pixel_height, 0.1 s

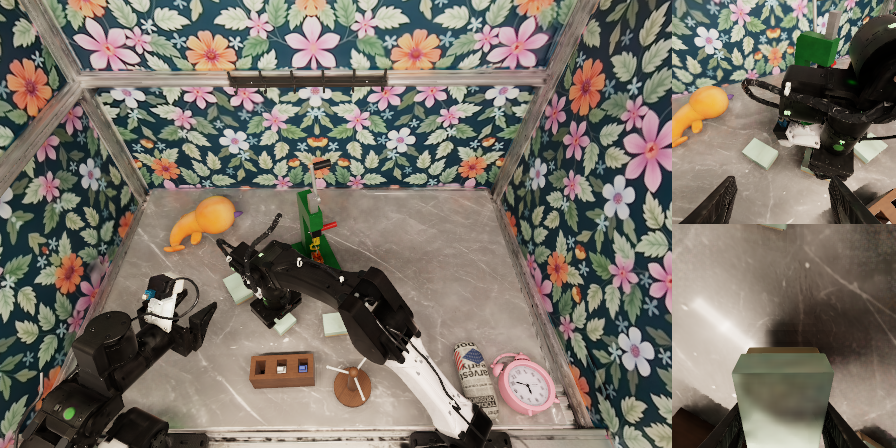R -146 841 407, -6 100 2, 69 3 72, 52. L -269 640 340, 39 32 86, 91 1 -42, 66. Camera 885, -1 77 64, 100 1 0

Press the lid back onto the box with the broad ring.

R284321028498499492498 L197302245500500500499
